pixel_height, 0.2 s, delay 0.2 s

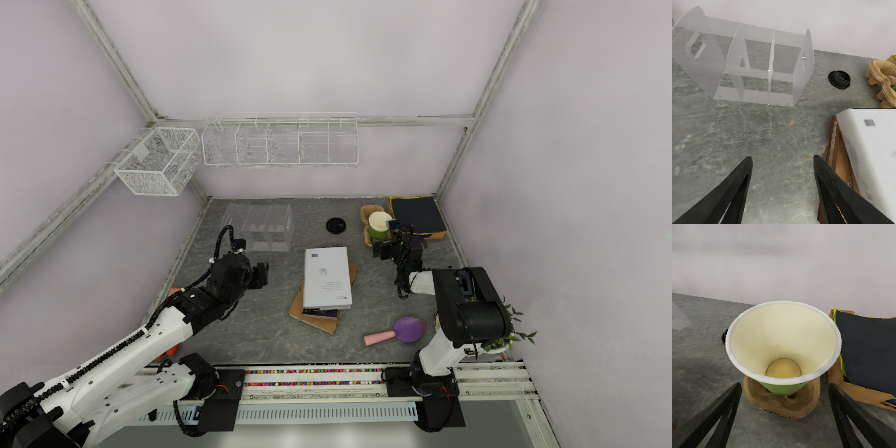R 177 693 496, -27 34 90, 96 1 28, 91. L -255 636 341, 9 62 78, 99 -15 0, 63. Camera 793, 0 78 63, 100 1 0

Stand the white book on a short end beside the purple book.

R383250156471489513488 L284286162463525483486
